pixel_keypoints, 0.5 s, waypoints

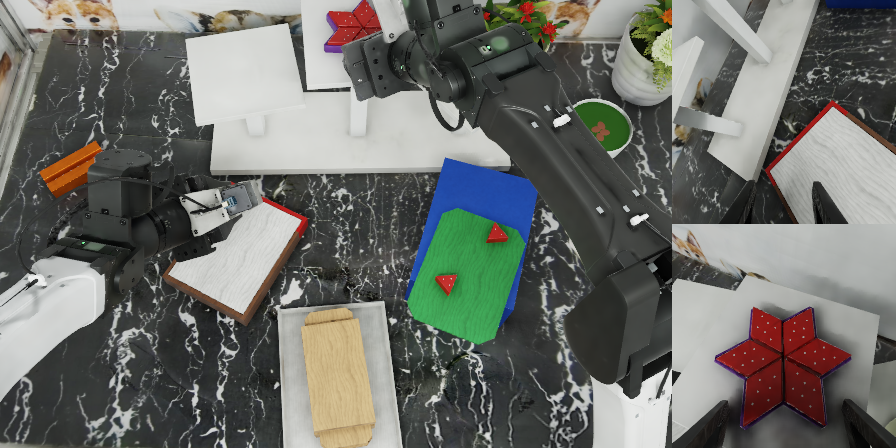R 55 -213 769, -32 -30 90, 90 -40 19, 83. L -144 -29 827, 54 -28 79, 33 94 10, 39. Camera 836, -1 -44 -90

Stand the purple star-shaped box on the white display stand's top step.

R598259430512275441591219439 L344465507408469513406447520
